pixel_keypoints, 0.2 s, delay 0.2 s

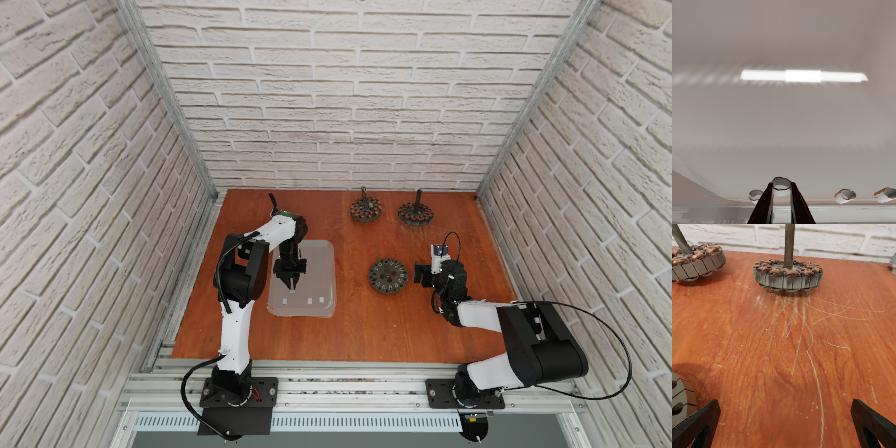R 321 133 941, 1 -40 92, 100 -6 -4, 92. L -145 206 927, 0 88 48, 100 -1 2, 11. Camera 886, 2 -63 -78

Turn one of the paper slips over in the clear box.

R606590500 L454548500460592500453593500
